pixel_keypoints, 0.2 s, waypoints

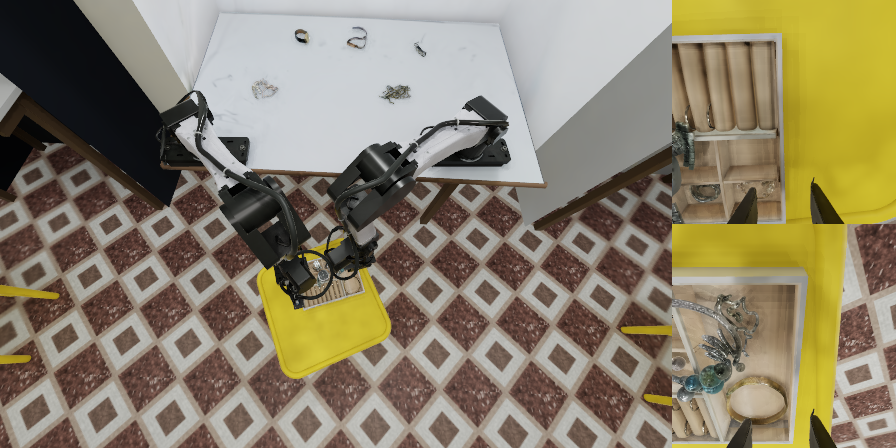R 66 143 892, 2 49 87, 96 -25 12, 31. L -130 182 874, 2 52 86, -96 24 -13, 31. Camera 539, 1 -39 -92

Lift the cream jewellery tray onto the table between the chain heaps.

R523541518516565517528560515 L456564516456587514468582513
